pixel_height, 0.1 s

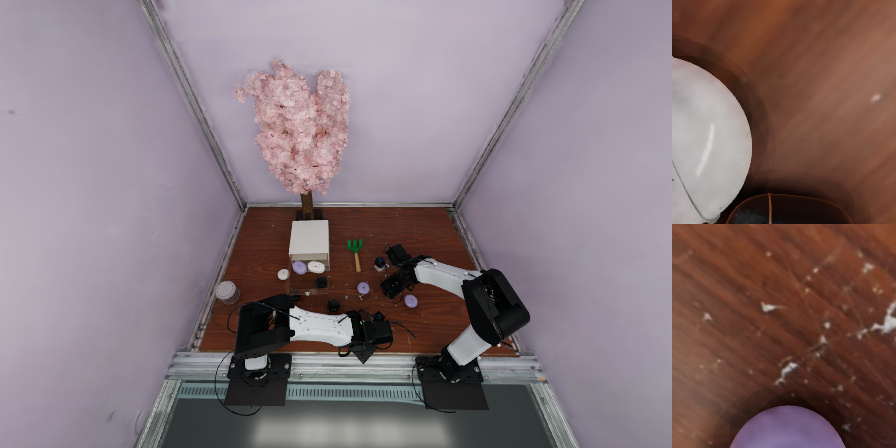R 214 853 382, -11 98 15, 79 0 61, 62. L 72 857 182, 12 99 12, 68 1 -74, 60. Camera 876, -1 77 64, 100 1 0

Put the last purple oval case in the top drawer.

R391289018498500499501 L359343019500500500501
